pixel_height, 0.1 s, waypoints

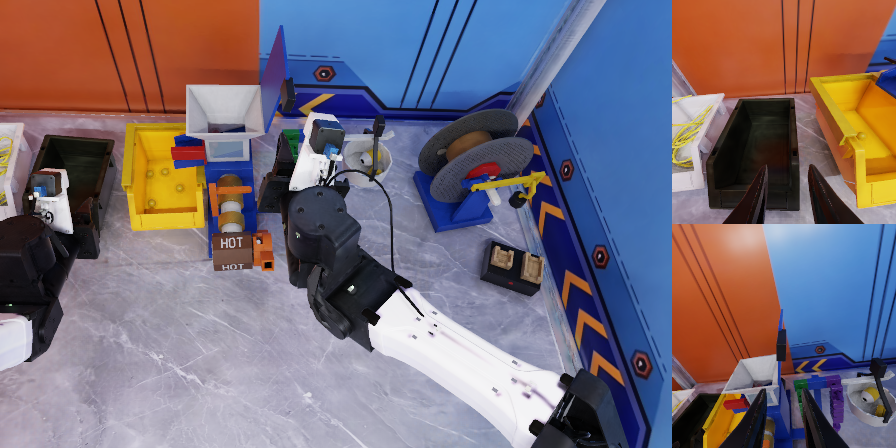R 17 512 422, -16 3 99, 97 20 15, 31. L -317 723 432, -4 32 95, 100 3 4, 36. Camera 847, 12 85 51, 99 -14 0

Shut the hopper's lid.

R287140342502502500501 L069209120494496499501
